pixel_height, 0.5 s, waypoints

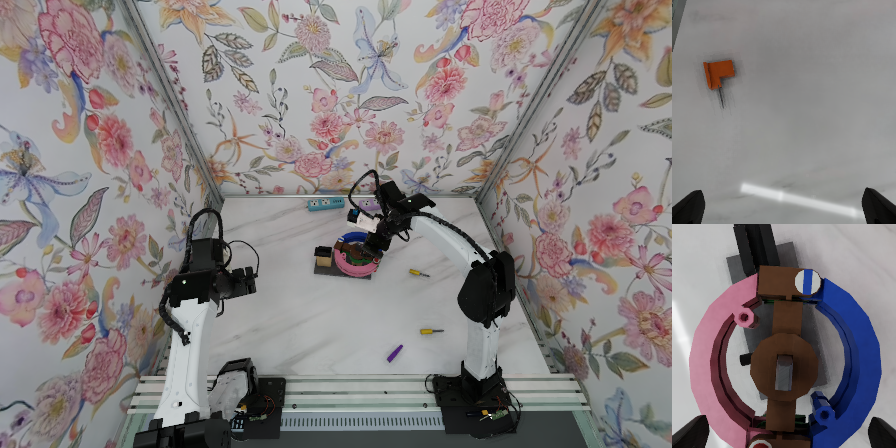R 106 727 517, -41 90 17, 36 -2 93, 90. L -276 695 352, -8 88 46, 97 -4 24, 90. Camera 892, 0 77 63, 100 0 0

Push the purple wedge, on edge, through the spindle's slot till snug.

R389260167498464496497 L233285197500500500499
